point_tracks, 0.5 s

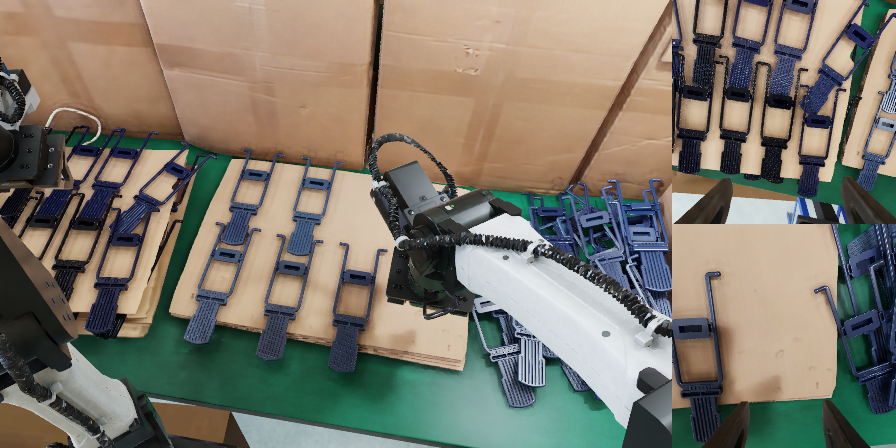R 124 92 694, 11 33 94, 97 16 -17, 51. L -387 -54 664, -1 30 95, 100 -6 3, 76. Camera 728, 0 -60 -80
0: (434.3, 270.5, 0.582)
1: (402.2, 287.7, 0.700)
2: (454.9, 297.4, 0.688)
10: (-25.9, 139.5, 0.549)
11: (73.2, 180.2, 0.665)
12: (-2.9, 184.5, 0.662)

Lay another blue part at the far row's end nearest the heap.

0: (544.0, 320.2, 0.549)
1: (486.6, 332.3, 0.666)
2: (543.4, 341.8, 0.657)
10: (-25.7, 139.6, 0.550)
11: (73.4, 180.1, 0.666)
12: (-2.7, 184.4, 0.662)
